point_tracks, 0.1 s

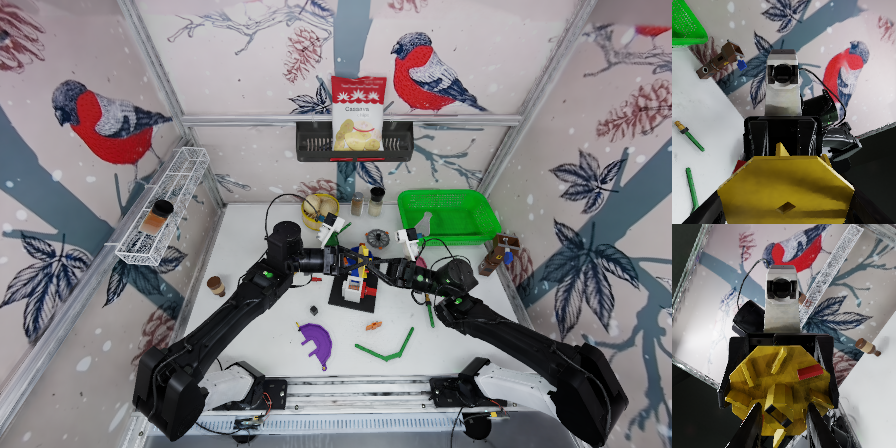R 86 100 654, -96 -27 -3, -8 17 98, 31. L 57 90 650, 100 4 8, 9 -17 -98, 75. Camera 901, 1 -65 -76
0: (418.9, 278.6, 0.657)
1: (373.8, 265.1, 0.629)
2: (369.5, 265.5, 0.679)
10: (309.6, 260.4, 0.640)
11: (363.6, 260.8, 0.603)
12: (356.6, 262.3, 0.696)

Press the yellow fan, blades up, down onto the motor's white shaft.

0: (417.9, 276.5, 0.655)
1: (372.9, 262.0, 0.627)
2: (368.6, 262.5, 0.677)
10: (309.6, 260.4, 0.640)
11: (361.9, 261.2, 0.623)
12: (358.0, 262.0, 0.676)
